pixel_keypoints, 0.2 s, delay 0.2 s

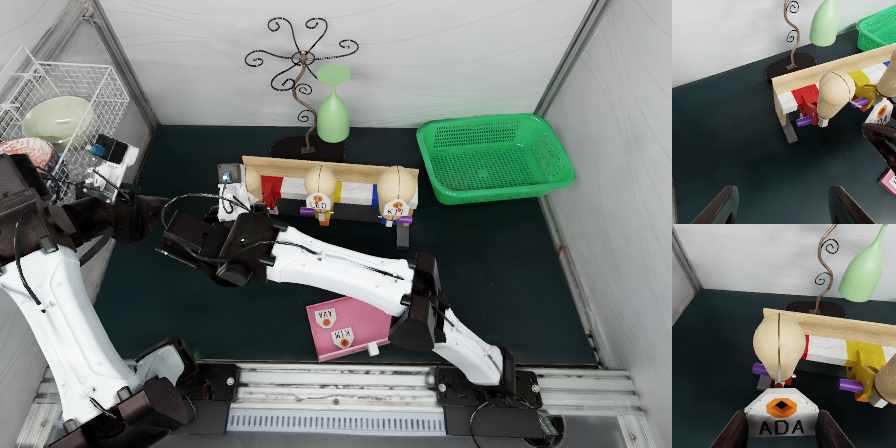R -165 -30 705, -8 -51 86, 100 -7 4, 45. L -312 -43 644, 36 -33 87, 90 37 -23, 61. Camera 861, 0 -54 -84

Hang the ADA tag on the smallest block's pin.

R400526517393474515425472514 L247496500334476499294447501
